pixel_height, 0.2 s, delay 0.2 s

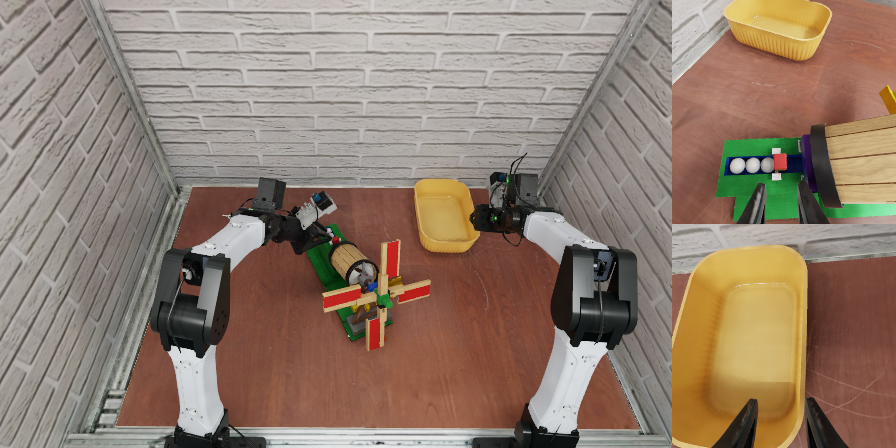R 384 789 668, -14 75 65, 99 16 4, 37. L -25 760 588, 73 60 32, 40 0 -92, 21. Camera 901, 0 77 63, 100 0 0

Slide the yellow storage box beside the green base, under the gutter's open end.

R484221101495506497498 L324235141500500500499
